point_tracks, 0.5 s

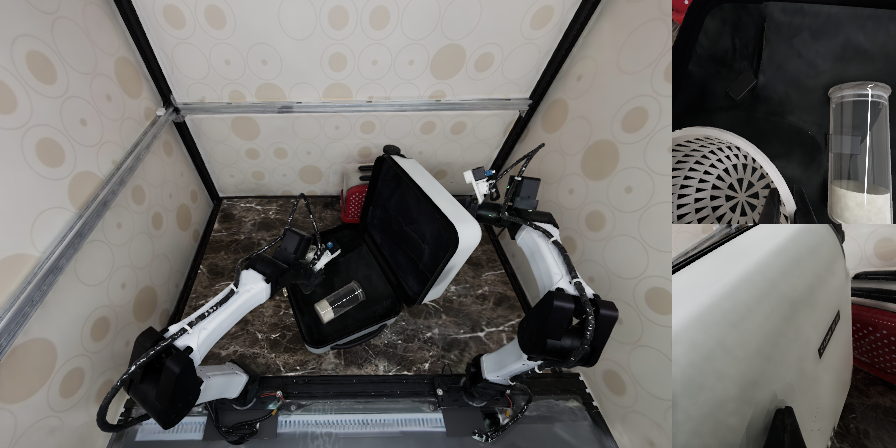R 296 -51 767, -84 -21 50, 55 -27 79, 0. L -51 137 802, 39 16 91, 58 72 -38, 7. Camera 870, 0 -64 -76
0: (491.6, 213.8, 0.707)
1: (442.1, 206.3, 0.759)
2: (443.8, 204.8, 0.775)
10: (297.0, 271.1, 0.694)
11: (321.1, 275.1, 0.797)
12: (316.0, 267.8, 0.807)

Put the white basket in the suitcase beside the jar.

10: (310.0, 281.9, 0.773)
11: (330.1, 281.5, 0.878)
12: (326.5, 276.5, 0.885)
